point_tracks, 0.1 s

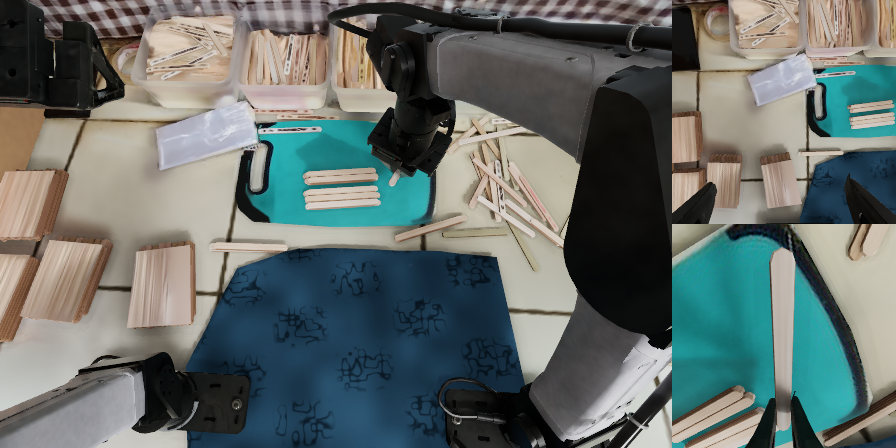R 102 -88 581, 3 32 95, 85 49 -19, 10. L -249 -126 332, 5 -9 99, 100 6 -5, 92. Camera 555, -2 -37 -93
0: (412.9, 125.7, 0.468)
1: (391.7, 164.6, 0.584)
2: (408.2, 173.3, 0.579)
10: (-103.6, 25.7, 0.212)
11: (121.1, 87.5, 0.329)
12: (2.8, 82.9, 0.334)

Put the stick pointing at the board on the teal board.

0: (407.7, 133.0, 0.484)
1: (389.1, 173.4, 0.598)
2: (402.0, 179.9, 0.593)
10: (-103.8, 25.5, 0.212)
11: (121.0, 87.4, 0.329)
12: (2.7, 82.8, 0.334)
